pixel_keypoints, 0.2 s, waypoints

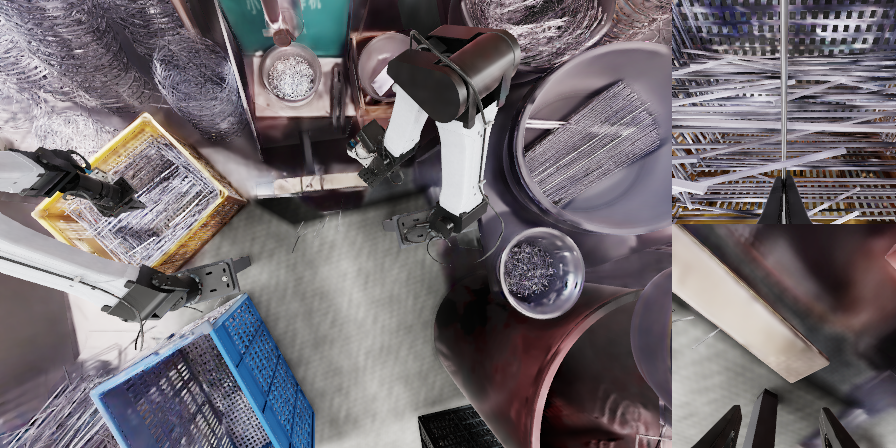R 118 -168 772, -9 0 100, 67 -74 6, 56. L -598 -57 701, 2 20 98, 70 -70 13, 4. Camera 974, 8 -2 -100

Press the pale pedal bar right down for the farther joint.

R545412500526440500543412500 L267453499313465501301480497
